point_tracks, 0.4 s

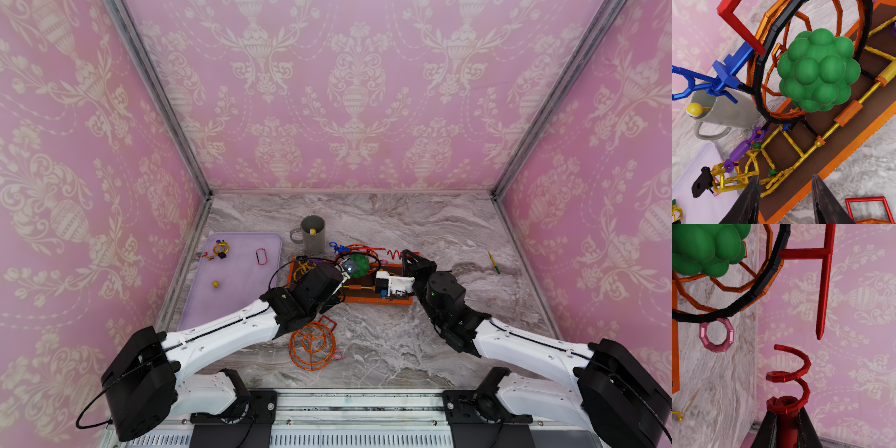R 186 85 800, -25 -62 75, -5 -76 -65, 14. L -25 146 809, 22 -16 96, 62 78 -1, 37. Camera 882, 0 -63 -78
0: (428.4, 292.1, 0.711)
1: (406.1, 260.7, 0.811)
2: (407.4, 251.6, 0.789)
10: (313.3, 297.0, 0.694)
11: (333.4, 287.7, 0.808)
12: (320.0, 270.8, 0.809)

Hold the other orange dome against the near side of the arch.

0: (427.6, 288.6, 0.707)
1: (406.6, 253.7, 0.800)
2: (407.7, 248.6, 0.786)
10: (310.8, 292.4, 0.715)
11: (325.4, 300.8, 0.825)
12: (323.7, 281.5, 0.836)
